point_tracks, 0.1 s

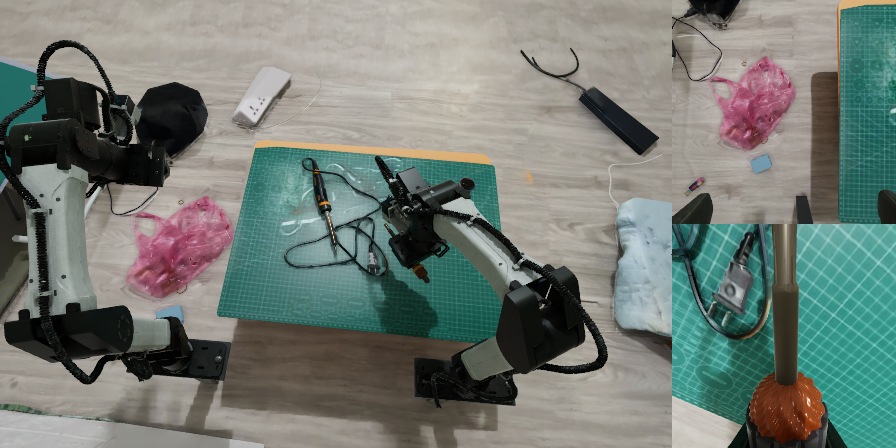R 161 73 907, -3 45 89, 86 -44 25, 36. L -364 -101 768, 2 0 100, 100 6 -2, 94. Camera 942, 2 -46 -89
0: (421.7, 233.9, 0.799)
1: (399.3, 263.4, 0.899)
2: (420.1, 251.6, 0.914)
10: (101.8, 159.7, 0.648)
11: (170.1, 171.3, 0.767)
12: (109.2, 168.0, 0.769)

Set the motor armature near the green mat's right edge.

0: (459.4, 237.6, 0.781)
1: (437.9, 258.1, 0.890)
2: (446.7, 256.2, 0.893)
